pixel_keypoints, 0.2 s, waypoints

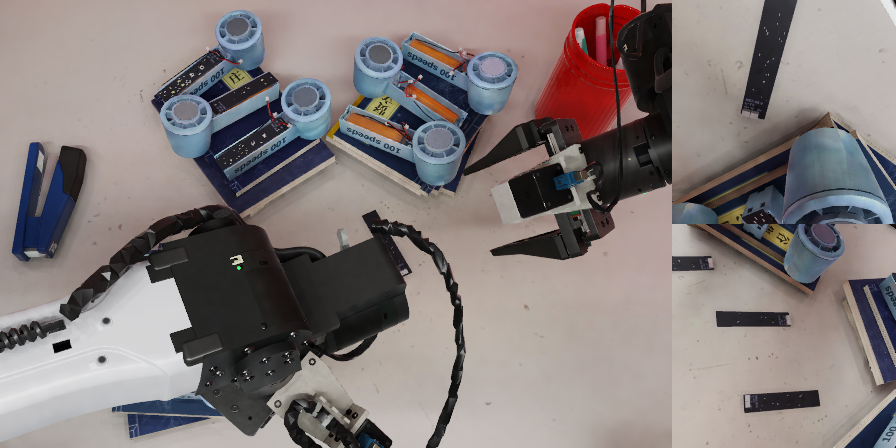R 142 -14 584, -77 30 56, -33 -94 6, 73. L -62 133 578, -5 34 94, -62 72 -30, 36. Camera 711, 1 -44 -90

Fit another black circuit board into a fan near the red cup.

R785386510671530511635383508 L453712519436774517483703514
